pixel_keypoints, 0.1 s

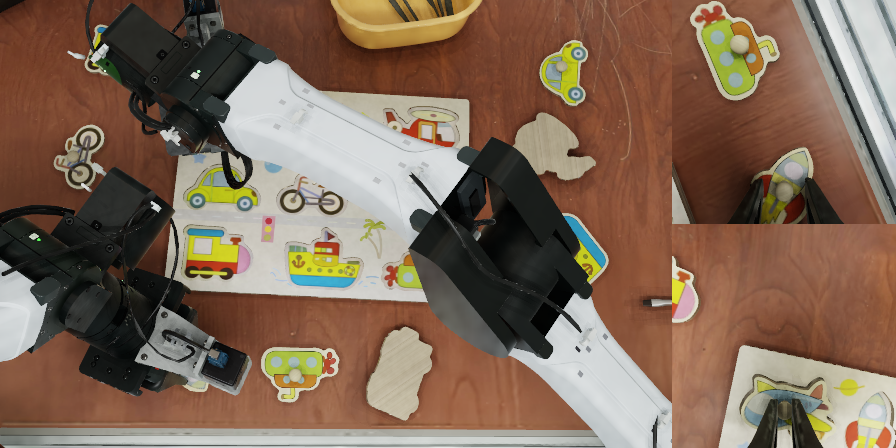R -114 -112 899, -5 -12 99, 99 -16 3, 11. L -144 128 829, 38 43 82, -39 88 -29, 30. Camera 850, 1 -30 -96

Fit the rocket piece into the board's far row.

R377328491375330492394326492 L274637500338736501359669499
